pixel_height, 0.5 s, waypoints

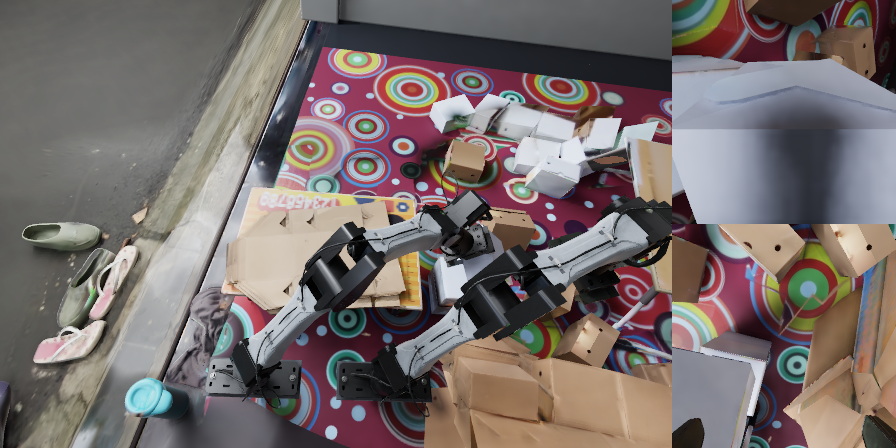R 507 697 297, 15 99 6, 23 3 -97, 92. L 366 794 396, 67 74 2, 74 -67 4, 70. Camera 1067, 2 85 52, 100 -2 0

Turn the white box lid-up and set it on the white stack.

R569277369500500500501 L478255270500500499497
